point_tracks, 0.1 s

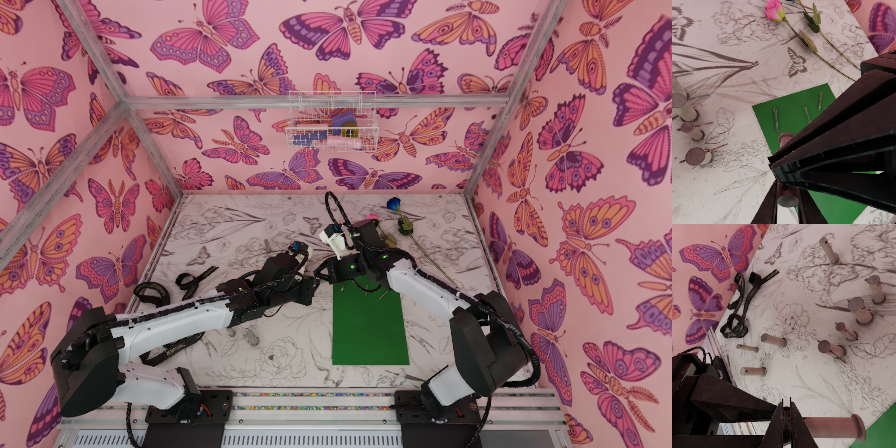R -48 130 810, -81 24 54, 55 -1 83, 4. L -55 156 809, 55 0 83, 83 10 -55, 13. Camera 882, -1 -63 -78
0: (356.1, 265.3, 0.745)
1: (315.2, 273.6, 0.800)
2: (320.7, 272.2, 0.820)
10: (283.8, 291.1, 0.709)
11: (320.2, 283.9, 0.800)
12: (310.2, 281.4, 0.818)

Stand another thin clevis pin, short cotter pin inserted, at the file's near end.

0: (355.9, 267.0, 0.744)
1: (315.6, 274.7, 0.801)
2: (320.2, 273.4, 0.818)
10: (283.4, 291.9, 0.709)
11: (317.8, 284.0, 0.804)
12: (311.8, 282.5, 0.815)
